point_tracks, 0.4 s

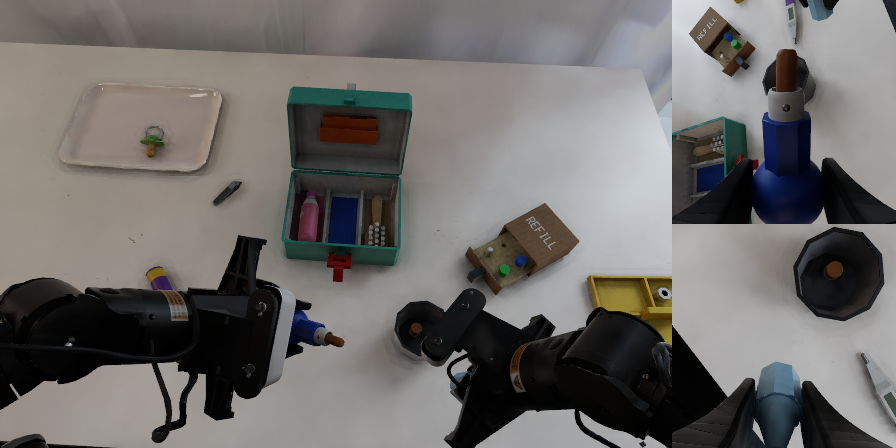R 151 180 550, -19 36 91, 67 -63 39, 26. L -45 104 497, 66 15 74, -18 98 -4, 37. Camera 693, 1 -50 -87
0: (529.3, 375.6, 0.440)
1: (458.8, 399.8, 0.541)
2: (481.6, 369.0, 0.559)
10: (187.9, 326.2, 0.409)
11: (286.6, 354.1, 0.496)
12: (297.1, 298.2, 0.498)

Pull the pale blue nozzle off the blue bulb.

0: (518.0, 370.7, 0.490)
1: (478.2, 399.0, 0.591)
2: (488.0, 387.0, 0.599)
10: (187.9, 326.1, 0.409)
11: (290.0, 335.8, 0.497)
12: (293.7, 316.3, 0.498)
